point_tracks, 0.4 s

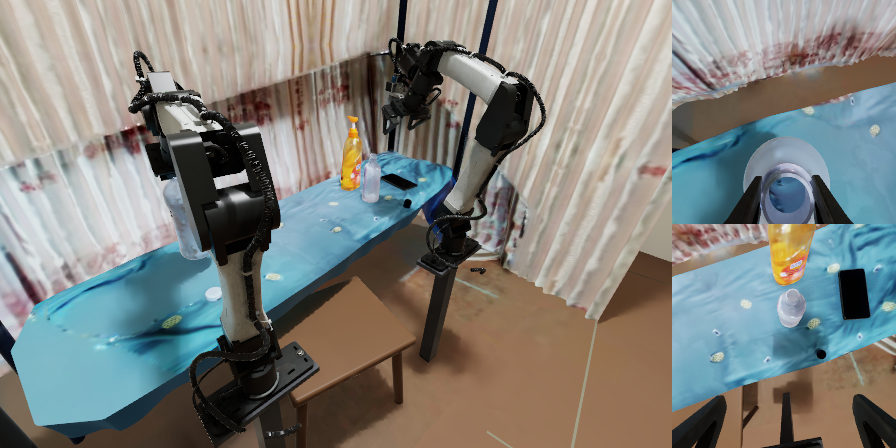R 189 -291 997, -26 52 81, 86 -26 44, 93. L -349 -113 725, -40 27 88, 84 -28 47, 36. Camera 1017, 0 -86 -52
0: (416.5, 95.5, 0.899)
1: (383.4, 130.9, 0.972)
2: (412.4, 126.2, 1.021)
10: (177.4, 147.3, 0.620)
11: (191.7, 170.3, 0.739)
12: (164.7, 175.5, 0.712)

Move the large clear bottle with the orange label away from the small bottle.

0: (416.4, 95.4, 0.899)
1: (383.3, 130.9, 0.972)
2: (412.4, 126.1, 1.022)
10: (139.1, 153.7, 0.572)
11: (139.5, 180.2, 0.672)
12: (129.0, 183.1, 0.659)
